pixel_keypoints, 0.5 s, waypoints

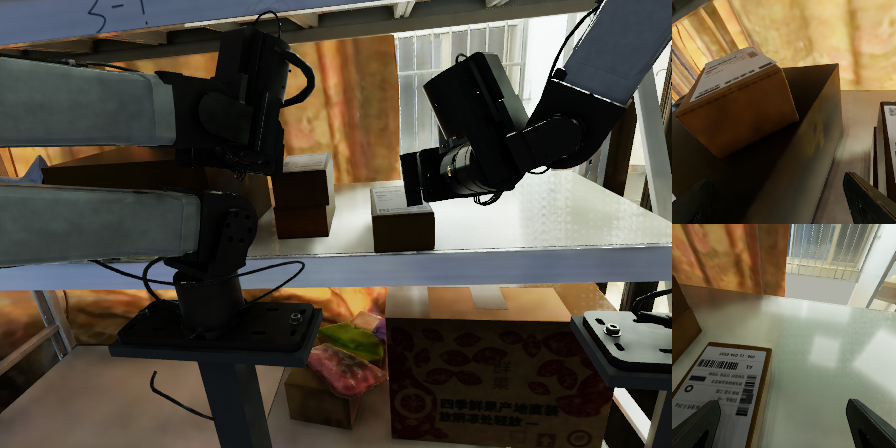R 156 -69 556, 0 -4 100, 99 -16 -1, 92. L -163 -108 561, -43 -8 90, 90 5 43, 91. Camera 236, -9 -93 -35

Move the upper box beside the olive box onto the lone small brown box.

R699379533609429502679411541 L415348471451389476370365509
